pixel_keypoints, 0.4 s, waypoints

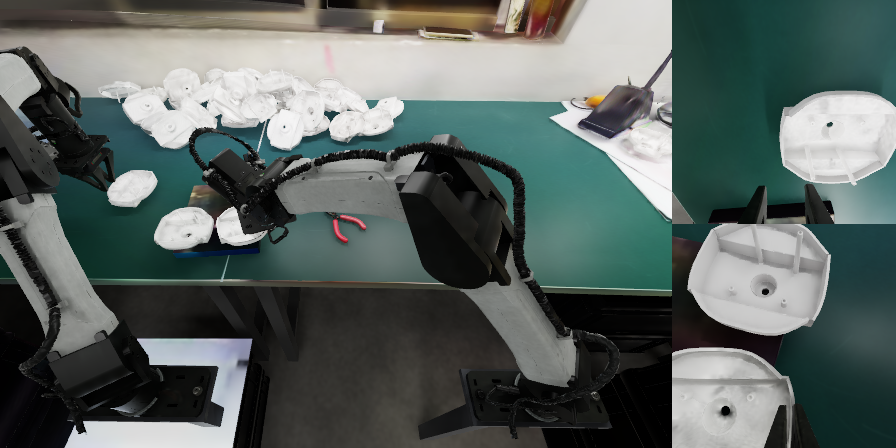R -147 -21 652, -19 3 98, 94 -27 19, 5. L -510 -92 671, 2 63 78, 7 -78 62, 25. Camera 563, 0 -62 -79

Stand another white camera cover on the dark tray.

R431481506422490502443483508 L233369500278427503265451497
